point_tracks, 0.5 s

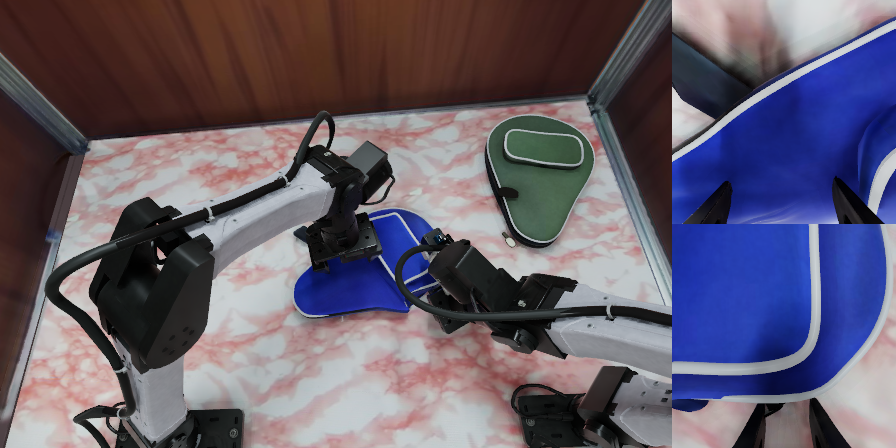R 178 119 706, -18 4 98, 88 -45 18, 28. L 21 66 725, 15 53 84, 96 -28 0, 69. Camera 729, -9 -44 -89
0: (476.8, 304.0, 0.588)
1: (428.7, 300.5, 0.702)
2: (452.2, 287.1, 0.711)
10: (337.8, 226.1, 0.625)
11: (372.3, 254.9, 0.725)
12: (323.4, 269.0, 0.725)

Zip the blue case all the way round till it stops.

0: (492.9, 277.9, 0.600)
1: (438.5, 288.0, 0.706)
2: (454.6, 267.8, 0.720)
10: (337.1, 232.9, 0.636)
11: (369.9, 263.4, 0.735)
12: (321.0, 276.5, 0.733)
